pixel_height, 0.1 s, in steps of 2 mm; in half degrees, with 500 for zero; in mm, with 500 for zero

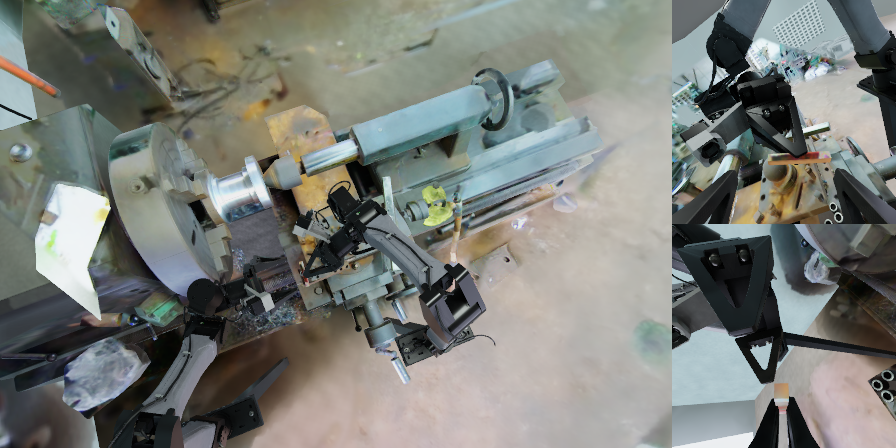R -75 829 85, -75 32 -58, 3 89 45, 8. L -123 812 72, 94 8 33, 25 50 -83, 80. Camera 2098, -1 97 24, 100 1 0

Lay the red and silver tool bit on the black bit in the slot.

R306268641507500507492 L287276642498500500499
